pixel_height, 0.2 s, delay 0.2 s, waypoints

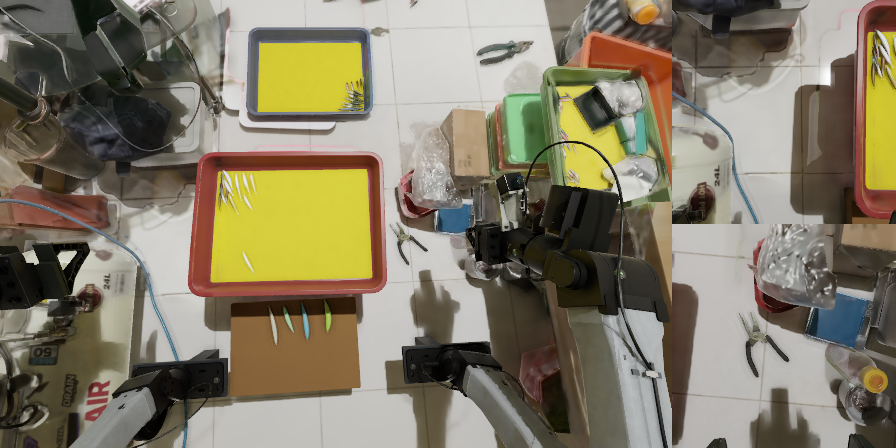R 308 549 85, -5 93 37, 99 -1 16, 59. L -385 409 31, -2 87 49, 100 0 5, 92. Camera 912, 3 98 17, 100 -3 0

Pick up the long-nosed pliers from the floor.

R465229323503496501499
